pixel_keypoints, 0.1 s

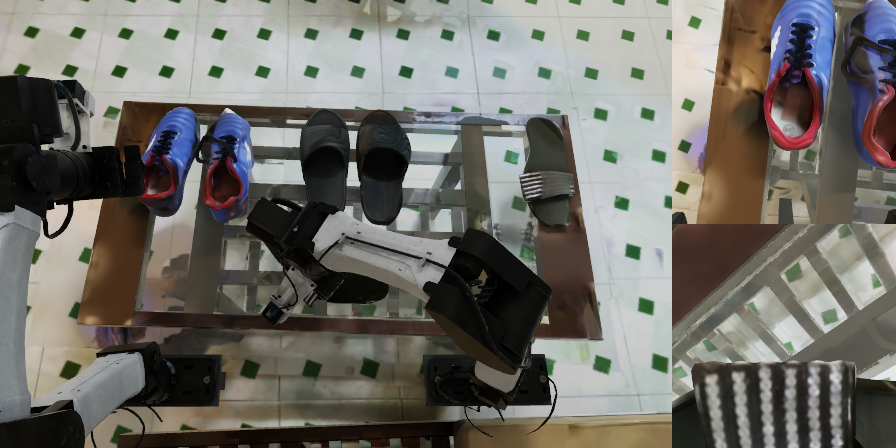R -34 90 838, -2 32 95, -76 -62 19, 52. L -328 -73 678, -5 -12 99, 100 -8 5, 94. Camera 850, 1 -32 -95

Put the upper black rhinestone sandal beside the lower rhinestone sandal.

R479548485488582491474565482 L230427500315420500231429499
